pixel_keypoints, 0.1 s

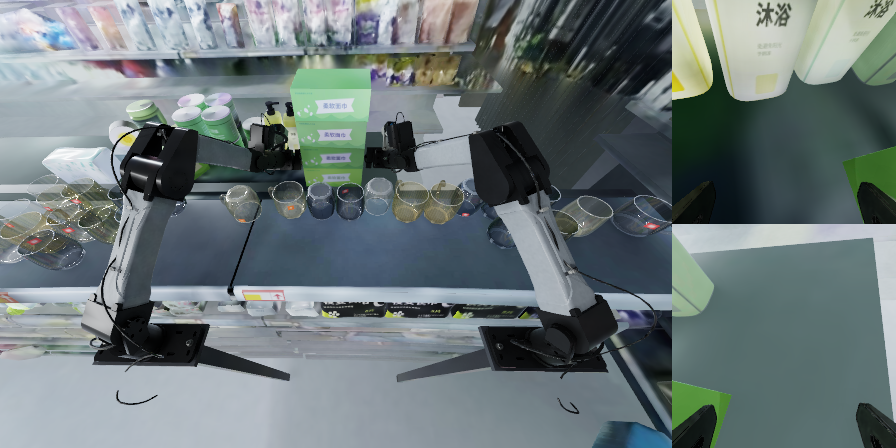R 155 -241 838, -24 -27 93, 97 -4 23, 92. L -165 -239 851, 34 -25 91, 94 8 -33, 92. Camera 545, -3 -59 -81

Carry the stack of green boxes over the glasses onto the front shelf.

R557405503528404503556405502 L438406500471405500442406502
